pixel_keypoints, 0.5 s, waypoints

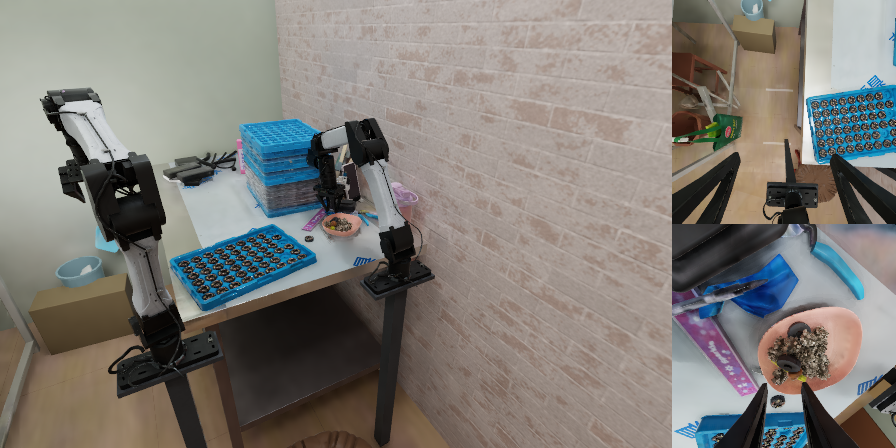R -15 -54 1313, 10 91 40, 80 16 -58, 37. L -535 -73 843, -22 58 78, 87 -25 43, 95. Camera 652, 0 -88 -48

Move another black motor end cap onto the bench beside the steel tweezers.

R493446512492490513505495505 L257398500
